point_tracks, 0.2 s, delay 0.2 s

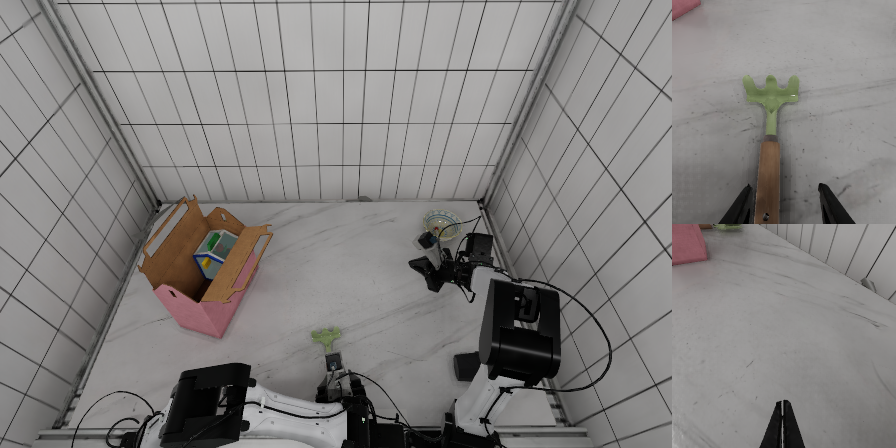R 209 110 949, -68 -7 73, 61 -62 50, 0. L 9 352 800, -9 -22 97, 98 -20 4, 45. Camera 898, -1 -66 -75
0: (455.1, 272.6, 0.861)
1: (412.0, 267.4, 0.944)
2: (415.7, 262.3, 0.954)
10: (346.0, 419.4, 0.683)
11: (354.0, 376.1, 0.801)
12: (325.9, 382.5, 0.799)

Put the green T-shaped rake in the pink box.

0: (455.1, 272.6, 0.862)
1: (412.0, 267.4, 0.944)
2: (415.7, 262.4, 0.954)
10: (342.2, 420.8, 0.692)
11: (348.3, 376.5, 0.810)
12: (319.9, 381.6, 0.803)
